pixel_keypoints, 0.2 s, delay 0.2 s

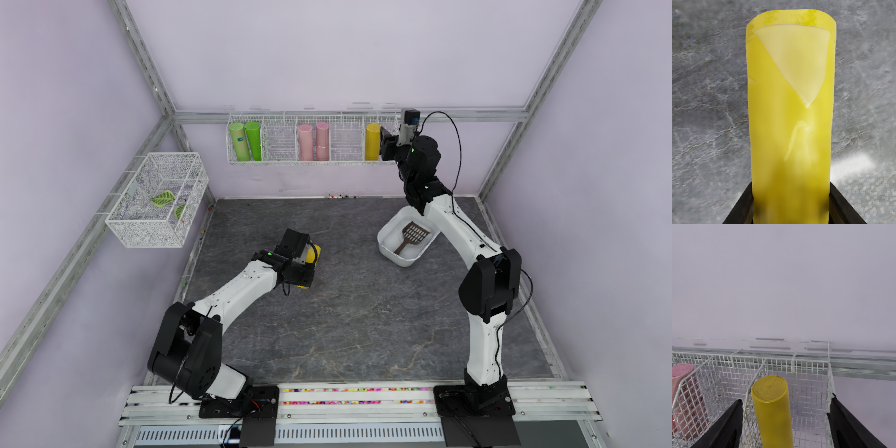R 159 -269 820, -22 -83 51, 97 -14 19, 54. L -97 157 890, 21 26 94, 96 13 -25, 42. Camera 896, 0 -63 -78

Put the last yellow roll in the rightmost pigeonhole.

R575438490539397478568386494 L456563491481559491475557484
